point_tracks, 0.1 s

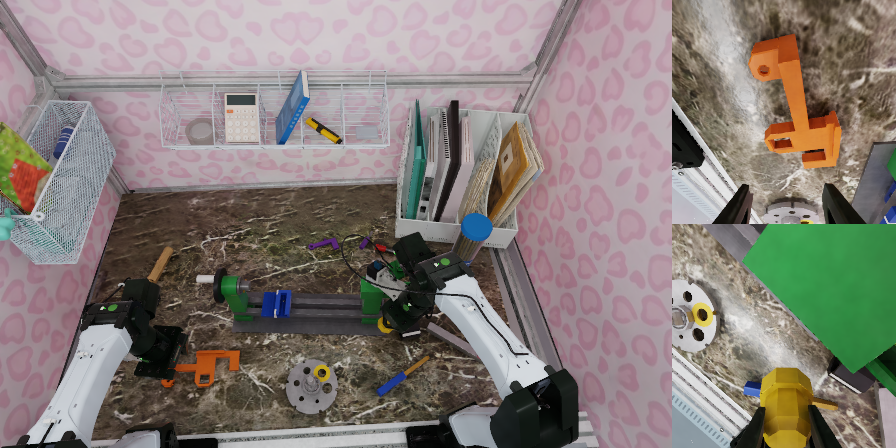R 121 210 859, -29 54 79, 73 -40 55, 28. L -340 305 855, 18 59 79, 14 -81 57, 46. Camera 979, 0 -57 -82
0: (416.5, 298.6, 0.764)
1: (384.2, 326.2, 0.846)
2: (398.5, 314.3, 0.872)
10: (149.1, 345.2, 0.760)
11: (185.0, 349.1, 0.874)
12: (173.9, 380.1, 0.836)

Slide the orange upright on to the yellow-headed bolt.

0: (416.6, 298.7, 0.764)
1: (388.4, 322.7, 0.853)
2: (394.4, 317.8, 0.864)
10: (136.5, 344.8, 0.764)
11: (172.8, 348.0, 0.879)
12: (165.0, 378.5, 0.841)
